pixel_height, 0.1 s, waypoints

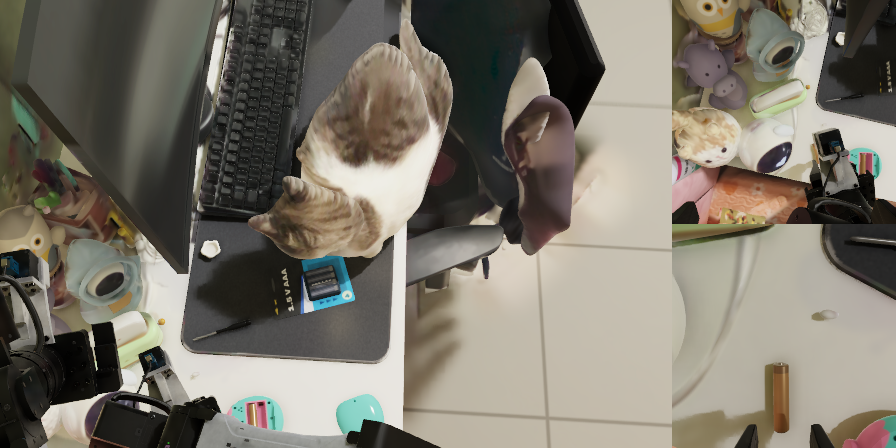R -200 1061 221, -15 91 38, 91 -2 41, 30. L -286 794 237, -7 88 47, 99 -2 17, 95. Camera 1101, 0 90 44, 100 0 0

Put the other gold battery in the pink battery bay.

R187421021500501500492 L063354307
